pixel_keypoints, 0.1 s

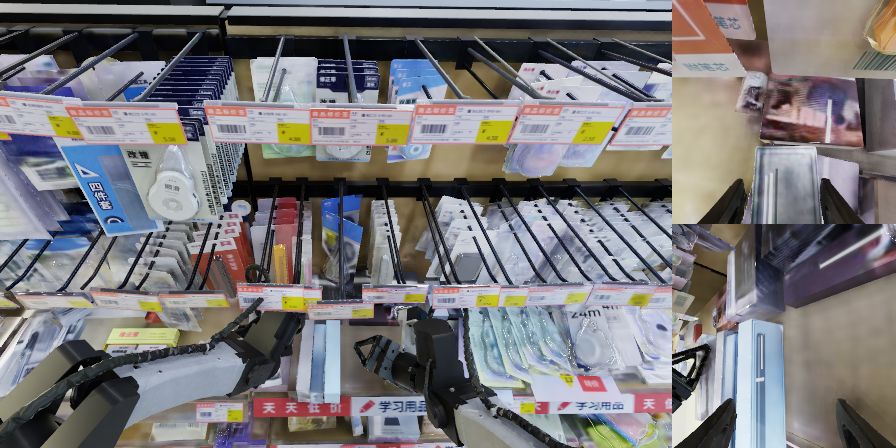R 71 262 722, -57 2 82, 70 54 47, 73. L -149 224 757, -17 2 99, 98 -11 17, 53. Camera 749, 1 -73 -69

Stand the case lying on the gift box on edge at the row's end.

R579722500519679498551707502 L429685503447654501416661504
